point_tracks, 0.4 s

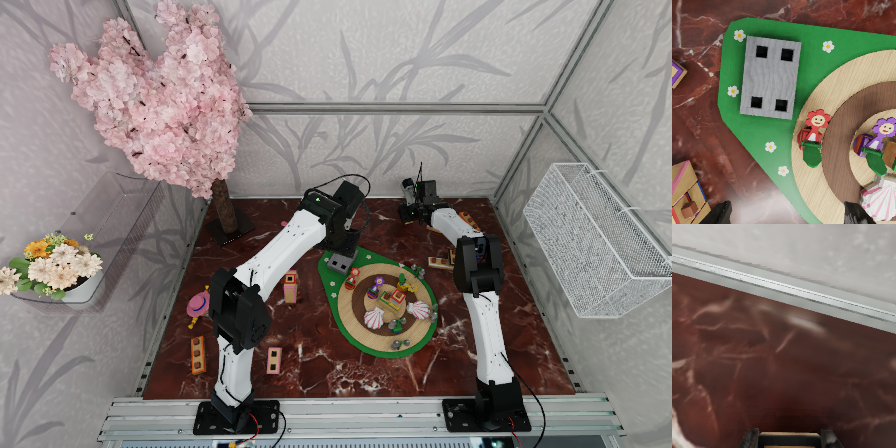R 253 -51 1161, -23 -7 97, 95 -24 21, 31. L 13 65 848, 14 36 92, 94 24 -24, 55. Camera 882, 0 -64 -77
0: (419.4, 211.2, 1.044)
1: (397.6, 211.8, 1.155)
2: (409.8, 208.7, 1.166)
10: (334.2, 233.1, 0.738)
11: (353.9, 251.4, 0.839)
12: (328.0, 244.2, 0.858)

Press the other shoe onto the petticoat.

0: (433.1, 205.8, 0.930)
1: (414.8, 204.5, 1.047)
2: (420.5, 203.8, 1.050)
10: (334.2, 233.1, 0.738)
11: (354.0, 251.5, 0.839)
12: (327.9, 244.2, 0.858)
